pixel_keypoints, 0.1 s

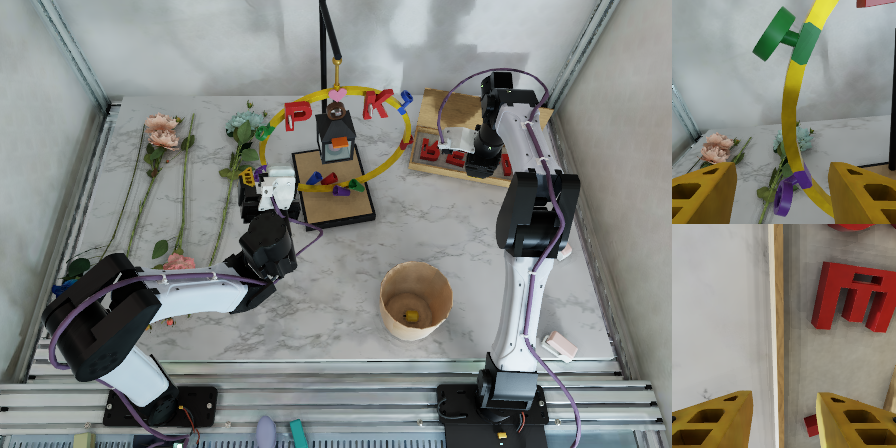R 319 -137 1097, 3 32 95, 22 -93 30, 31. L -130 -92 880, -20 -86 47, 95 -6 30, 45. Camera 950, 1 -50 -87

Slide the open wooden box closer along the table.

R654375502638428501640402500 L438510500445424499412425501
